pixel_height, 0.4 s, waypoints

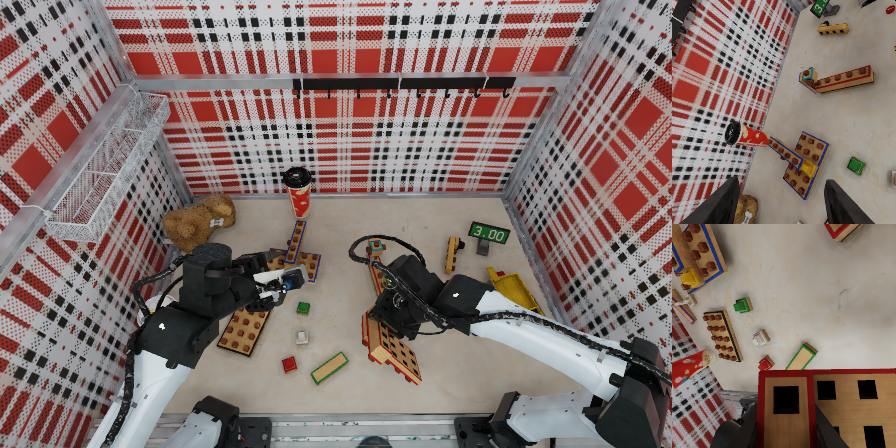R 87 718 324, -48 85 23, 74 53 -41, 31. L -111 584 371, 55 46 70, 27 69 -67, 59. Camera 899, 0 77 64, 100 1 0

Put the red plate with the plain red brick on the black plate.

R355295251492491539487 L289268350530516485501
